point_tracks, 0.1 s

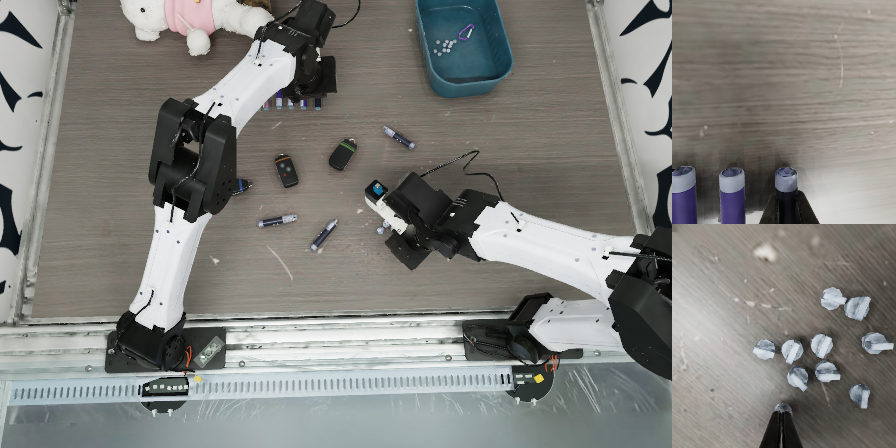R 120 28 871, -19 12 97, 70 -68 22, 2. L -38 -270 966, 15 -3 99, 99 -6 -15, 11. Camera 861, 1 -29 -96
0: (428.2, 232.6, 0.754)
1: (398.8, 243.7, 0.868)
2: (407.1, 235.2, 0.873)
10: (303.9, 71.4, 0.848)
11: (324.8, 87.8, 0.964)
12: (309.3, 89.4, 0.969)

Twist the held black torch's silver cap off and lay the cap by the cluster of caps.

0: (427.3, 233.6, 0.758)
1: (399.2, 244.5, 0.873)
2: (406.6, 236.8, 0.878)
10: (303.1, 72.9, 0.853)
11: (320.1, 89.3, 0.971)
12: (310.3, 90.4, 0.974)
